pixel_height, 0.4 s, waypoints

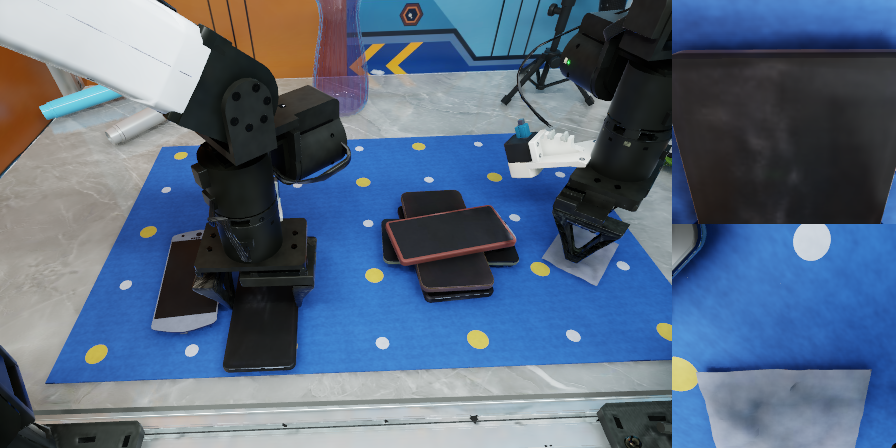R 288 346 340, 4 100 -4, 66 0 75, 93. L -89 372 268, -1 100 -2, 100 1 3, 72. Camera 392, -2 70 72, 100 3 0

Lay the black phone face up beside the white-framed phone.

R589228046500500500501 L268293022501500499489
